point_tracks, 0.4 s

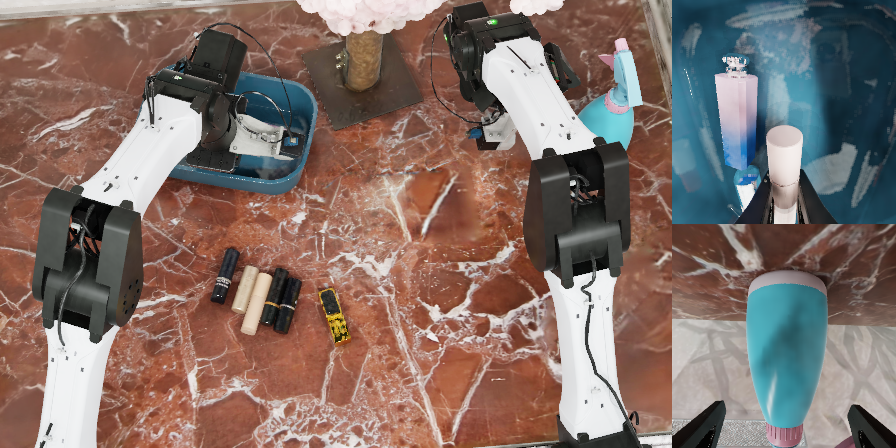R 322 -149 1192, 81 13 58, -14 -91 40, 87. L -151 -112 1273, 8 12 99, -18 98 -11, 18. Camera 1149, 0 -40 -92
0: (517.1, 92.1, 1.123)
1: (590.1, 147.0, 1.171)
2: (569.9, 77.4, 1.214)
10: (211.0, 124.7, 1.155)
11: (226.5, 157.5, 1.271)
12: (231.8, 131.2, 1.275)

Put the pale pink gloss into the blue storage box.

0: (517.2, 92.0, 1.123)
1: (590.1, 147.1, 1.171)
2: (569.9, 77.4, 1.214)
10: (211.6, 123.7, 1.153)
11: (226.1, 162.2, 1.269)
12: (233.6, 124.5, 1.275)
